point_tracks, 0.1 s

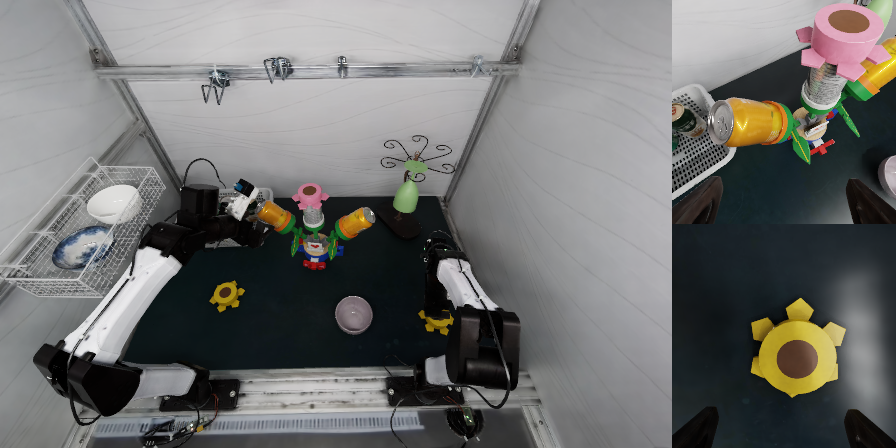R 308 242 843, 23 63 75, -20 78 -59, 87. L -212 -8 740, 47 -14 87, 82 43 -37, 88. Camera 882, 0 -65 -76
0: (437.6, 284.6, 0.754)
1: (435.5, 286.6, 0.875)
2: (436.0, 319.7, 0.812)
10: (220.5, 227.8, 0.635)
11: (272.2, 229.9, 0.720)
12: (243.6, 213.0, 0.760)

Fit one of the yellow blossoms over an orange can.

0: (437.9, 286.3, 0.757)
1: (437.1, 289.9, 0.876)
2: (437.9, 323.0, 0.808)
10: (220.5, 227.8, 0.635)
11: (272.3, 229.9, 0.720)
12: (243.5, 213.0, 0.760)
